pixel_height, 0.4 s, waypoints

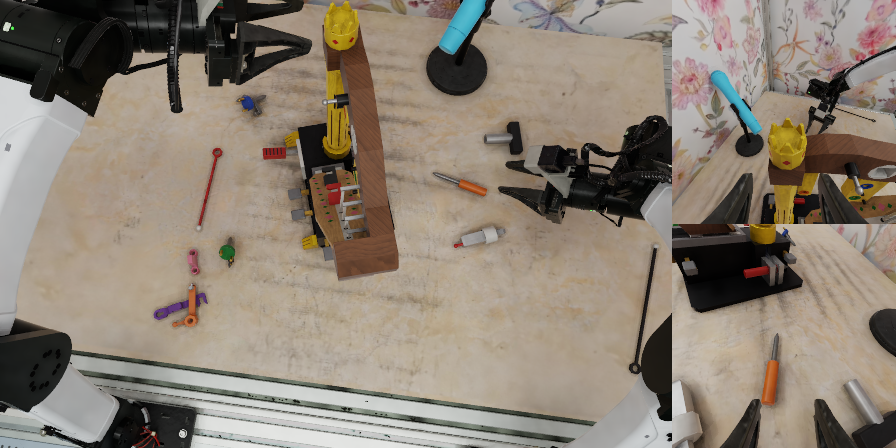R 275 699 258, -81 47 35, 34 -11 93, 38. L -43 390 305, 95 27 17, 18 -1 -98, 46. Camera 764, -1 97 25, 100 1 0

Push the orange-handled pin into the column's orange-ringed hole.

R513191044491502503499 L295025374500500500501
